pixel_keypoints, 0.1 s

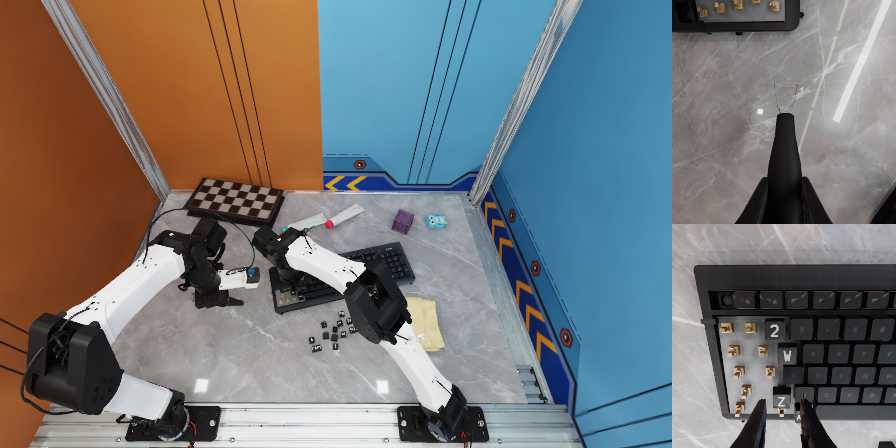R -124 178 932, -4 51 86, 97 -19 16, 26. L -285 190 825, 9 61 79, 23 76 -61, 23. Camera 885, 0 -64 -77

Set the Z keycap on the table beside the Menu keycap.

R452571505450598505463593503 L369578500388618509388607492
